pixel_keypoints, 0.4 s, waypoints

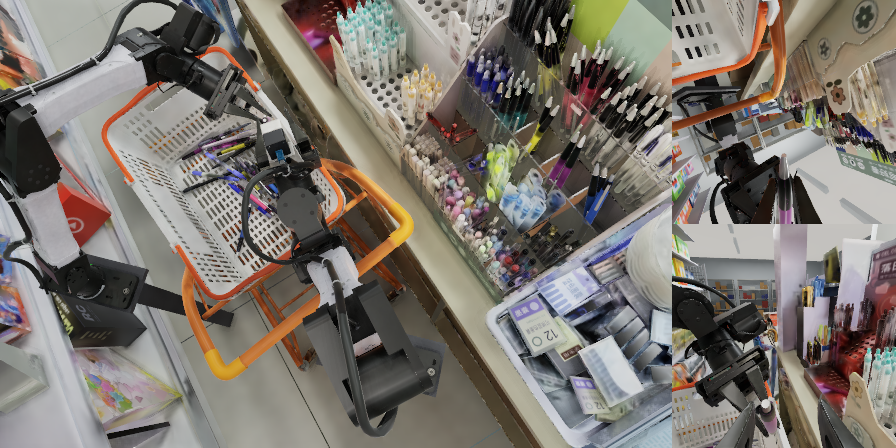R -100 -165 763, -31 -94 16, 95 -32 -2, 42. L -132 -194 853, 86 50 10, 51 -84 -16, 10. Camera 907, -14 -29 -95

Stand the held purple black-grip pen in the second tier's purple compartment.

R456445494410355492448332492 L369288500430333500424347498
